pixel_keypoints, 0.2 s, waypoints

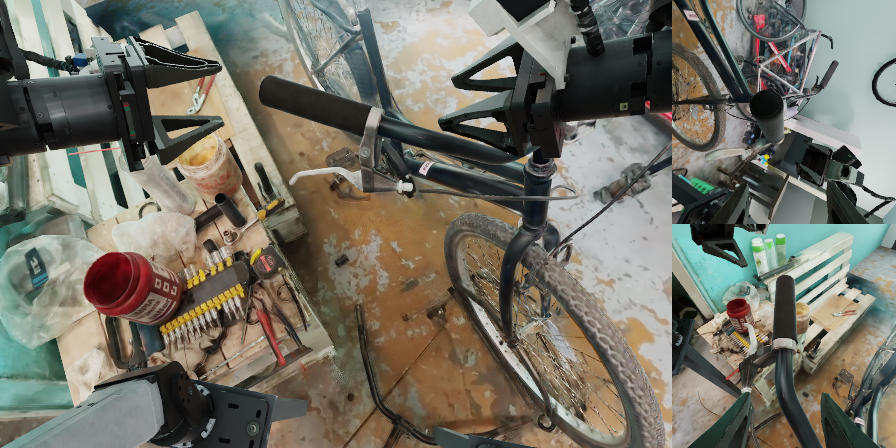R 117 -116 381, -79 -5 61, 34 -87 37, 51. L -124 -125 394, 85 -26 46, 15 -72 -68, 55. Camera 827, -8 -40 -91

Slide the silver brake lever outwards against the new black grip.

R774289498612365498631276502 L235335504372252503377363509
